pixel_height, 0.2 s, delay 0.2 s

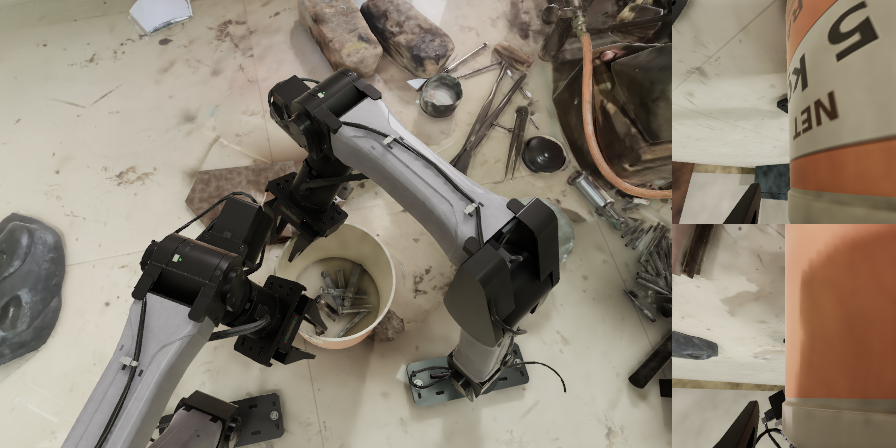R -73 589 177, -43 76 -49, 76 1 -65, 36. L -32 592 46, 59 77 -24, 40 -1 92, 36. Camera 787, 0 94 33, 100 0 0

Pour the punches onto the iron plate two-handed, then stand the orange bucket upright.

R286249187499499499493 L315335187497502500494
